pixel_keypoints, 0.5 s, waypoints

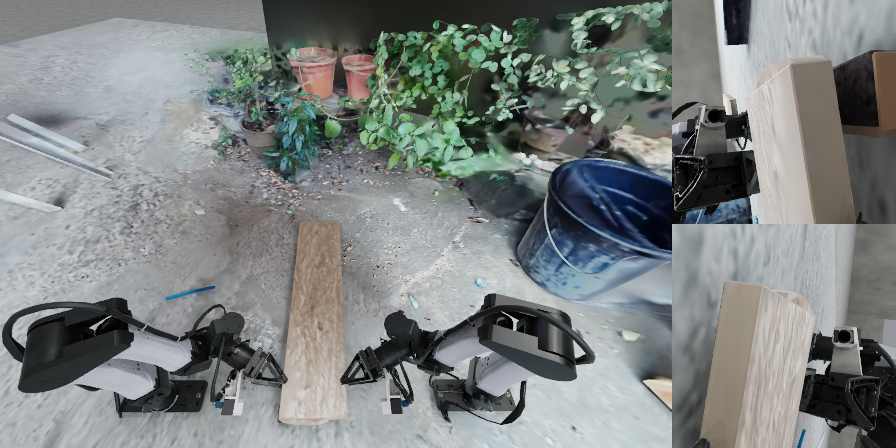R 32 389 654, -86 50 -7, -26 -55 -79, 63. L -141 392 655, 86 52 -3, -32 57 76, 64. Camera 823, 2 -67 -74

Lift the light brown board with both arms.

R547695476507735466503735466 L410694480450735469452733468
